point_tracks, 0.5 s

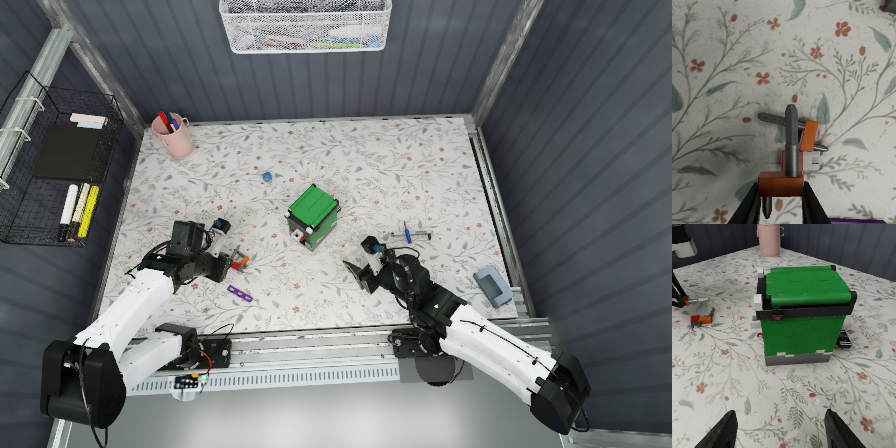R 48 78 898, -69 -40 60, 68 -65 34, 58. L -295 99 969, 23 4 97, 91 34 -23, 27. Camera 965, 0 -46 -89
0: (393.6, 279.9, 0.826)
1: (344.9, 266.6, 0.885)
2: (365.8, 245.1, 0.911)
10: (198.0, 264.3, 0.852)
11: (232.6, 264.4, 0.964)
12: (217.8, 258.1, 0.974)

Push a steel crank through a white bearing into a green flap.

0: (393.6, 280.0, 0.826)
1: (344.8, 266.7, 0.885)
2: (365.8, 245.2, 0.911)
10: (214.9, 245.9, 0.822)
11: (259.7, 252.7, 0.908)
12: (250.3, 249.0, 0.930)
